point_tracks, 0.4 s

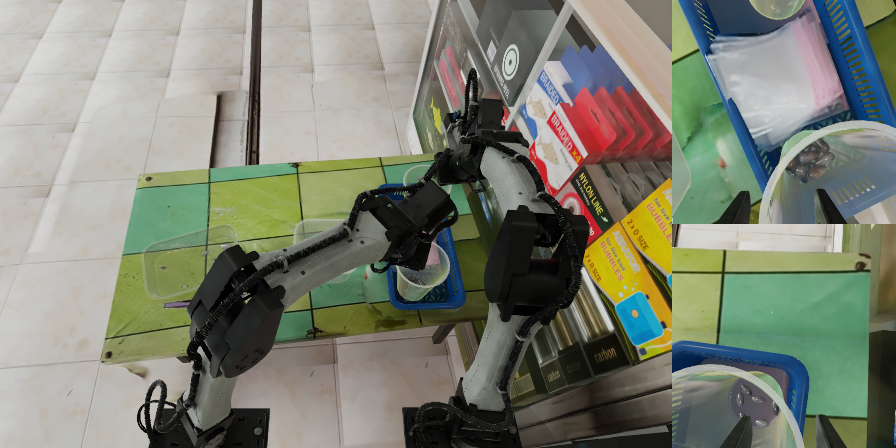R 245 -115 908, -15 5 99, 98 -11 15, 37. L 133 55 794, 21 19 96, 94 24 -26, 37. Camera 825, 2 -54 -84
0: (469.0, 162.8, 0.789)
1: (431.9, 174.6, 0.903)
2: (455.6, 172.3, 0.912)
10: (399.1, 242.8, 0.680)
11: (417.0, 255.6, 0.787)
12: (389.1, 248.2, 0.802)

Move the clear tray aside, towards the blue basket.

0: (493.6, 174.3, 0.699)
1: (447.8, 183.5, 0.812)
2: (471.1, 183.6, 0.822)
10: (359.9, 227.5, 0.618)
11: (383.4, 239.8, 0.729)
12: (352.5, 235.7, 0.740)
